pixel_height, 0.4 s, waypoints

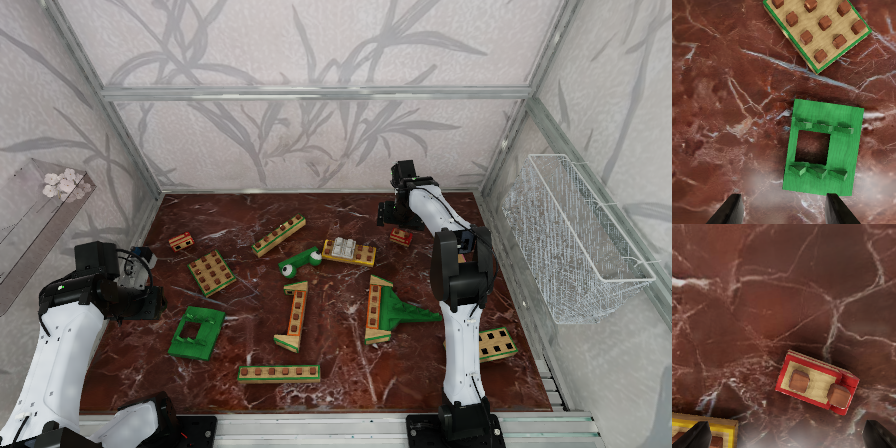R 177 784 658, -2 93 37, 99 6 -11, 84. L -413 704 358, -1 91 42, 100 1 0, 47. Camera 876, 0 77 64, 100 1 0

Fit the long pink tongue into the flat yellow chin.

R436216083515477495501 L153304172500500500501
